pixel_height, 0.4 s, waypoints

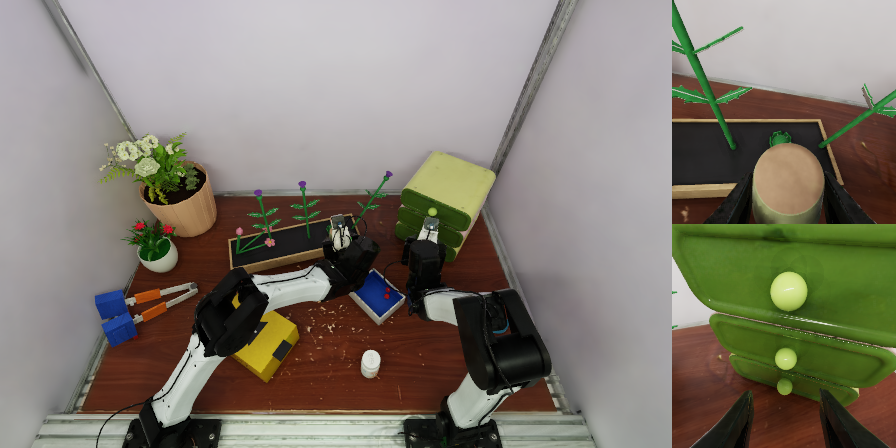R 231 747 556, 28 33 90, 96 -2 -29, 50. L -7 762 582, -17 32 93, 98 -6 20, 51. Camera 877, -1 77 64, 100 2 0

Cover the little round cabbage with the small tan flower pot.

R425240130500500501499 L338238103505493511495
